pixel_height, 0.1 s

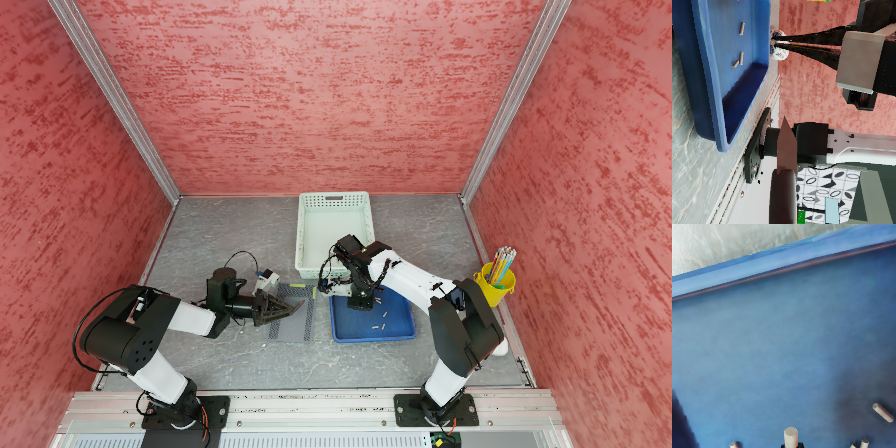R 61 813 388, -7 100 5, 12 -4 99, 3. L -126 786 350, 99 14 -4, 14 -99 2, 10. Camera 888, 0 77 64, 100 0 0

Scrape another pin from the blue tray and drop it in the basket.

R344301108503515510497 L289311103500500500490
